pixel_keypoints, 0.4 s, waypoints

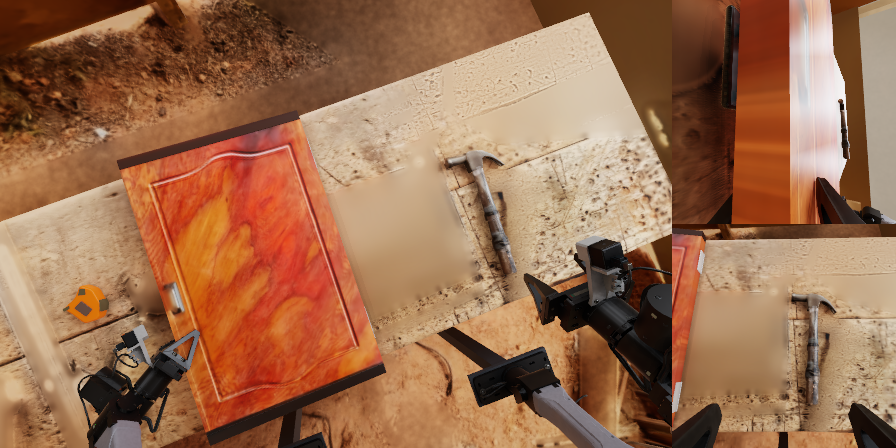R 365 76 608, -25 -53 81, 94 -34 7, 92. L -329 254 836, 51 -72 48, 50 -20 -84, 47. Camera 917, 6 -4 -100

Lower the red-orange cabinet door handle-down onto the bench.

R781649500689585500747552499 L328736547367669543364668536
